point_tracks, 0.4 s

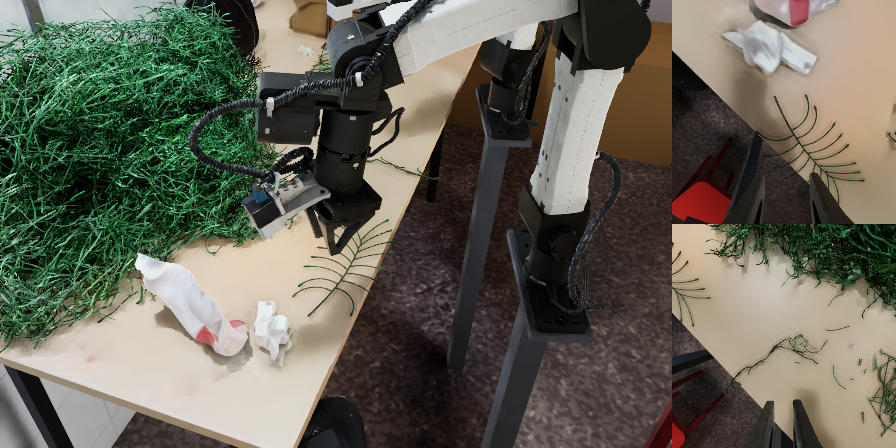R 58 -274 1027, -36 81 45, -46 -58 68, 14. L -10 18 796, -13 77 62, -51 -59 63, 32. Camera 646, 0 -76 -65
0: (402.6, -19.2, 0.973)
1: (377.5, 58.5, 1.016)
2: (367.1, 50.1, 1.039)
10: (341.4, 157.9, 0.722)
11: (317.9, 225.6, 0.813)
12: (338.6, 250.9, 0.780)

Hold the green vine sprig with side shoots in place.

0: (390.5, 57.7, 0.939)
1: (371.9, 137.5, 0.975)
2: (356.8, 129.3, 0.993)
10: (319.3, 202.6, 0.754)
11: (305.9, 265.9, 0.844)
12: (337.0, 283.1, 0.820)
